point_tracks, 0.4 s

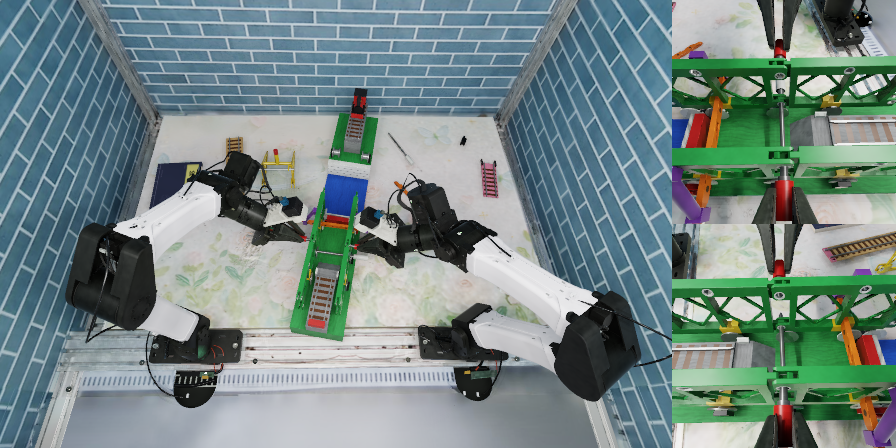R 61 49 812, -81 16 56, 18 -84 50, 11. L -85 27 822, 79 42 44, -18 86 -49, 11. Camera 890, 2 -49 -87
0: (413.6, 238.6, 0.745)
1: (362.3, 252.0, 0.805)
2: (364.3, 239.8, 0.820)
10: (250.6, 213.2, 0.769)
11: (296.8, 242.3, 0.814)
12: (300.0, 230.2, 0.829)

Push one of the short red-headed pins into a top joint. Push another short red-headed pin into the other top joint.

0: (414.3, 233.7, 0.751)
1: (363.7, 245.2, 0.813)
2: (364.9, 237.5, 0.823)
10: (253.2, 206.7, 0.776)
11: (299.5, 233.4, 0.824)
12: (301.5, 225.8, 0.834)
